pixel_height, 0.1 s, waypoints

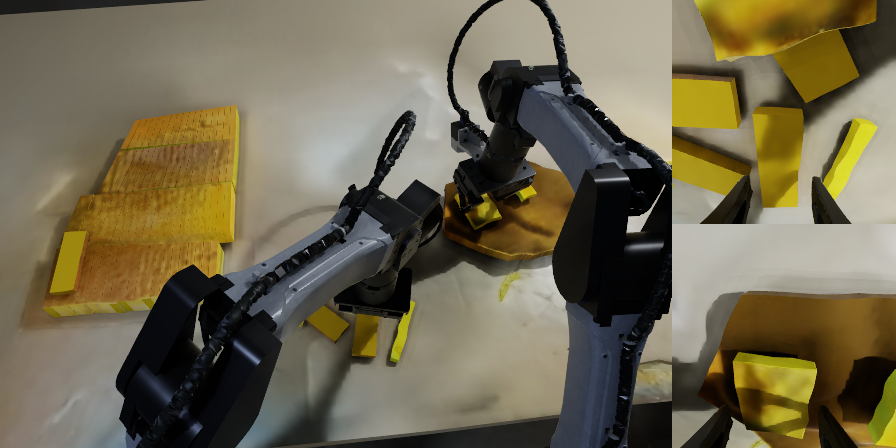R 244 648 456, 0 100 1, 93 0 38, 61. L 52 666 271, 1 100 1, 99 -1 -15, 45. Camera 707, 0 84 54, 100 0 0

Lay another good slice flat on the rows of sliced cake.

R482201057499501499501 L367314020499499502499
